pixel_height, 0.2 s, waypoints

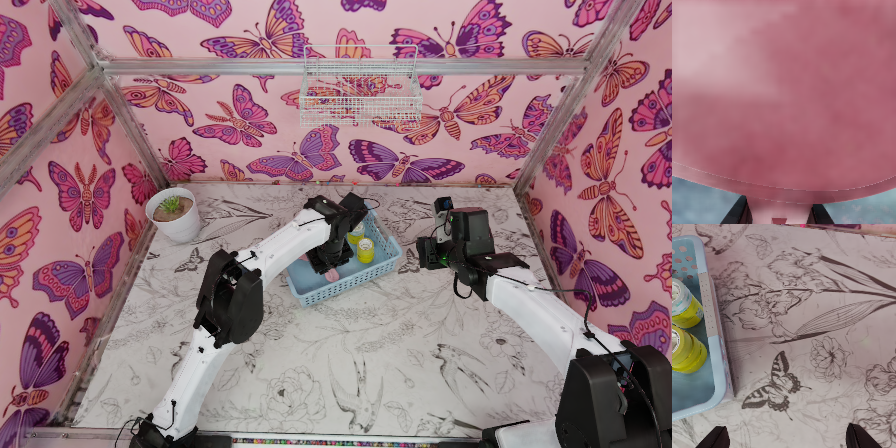R 220 665 460, -12 70 71, 99 1 17, 65. L -28 764 464, -7 98 16, 89 -1 46, 32. Camera 815, -1 79 62, 100 1 0

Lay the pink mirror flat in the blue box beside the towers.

R433245151500500499501 L330277017490502498468
